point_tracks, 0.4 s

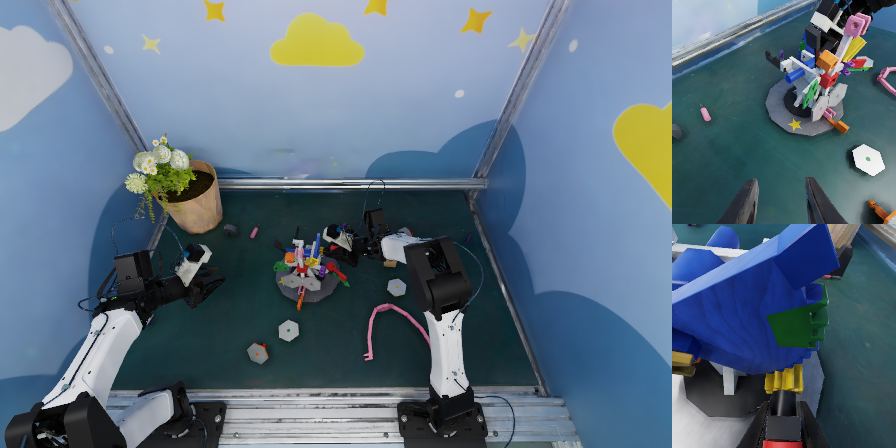R -20 86 989, -85 18 49, 15 -81 56, 16. L -298 128 800, 64 -17 75, 68 56 -46, 35. Camera 889, 0 -63 -77
0: (364.0, 245.9, 0.930)
1: (328.5, 256.7, 0.979)
2: (330.3, 246.8, 0.999)
10: (167.7, 290.5, 0.710)
11: (223.0, 282.2, 0.787)
12: (211.7, 268.2, 0.813)

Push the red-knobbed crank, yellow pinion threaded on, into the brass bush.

0: (361.0, 245.9, 0.930)
1: (326.3, 253.9, 0.985)
2: (327.4, 248.2, 0.996)
10: (167.7, 290.5, 0.710)
11: (222.8, 282.0, 0.788)
12: (211.8, 268.4, 0.812)
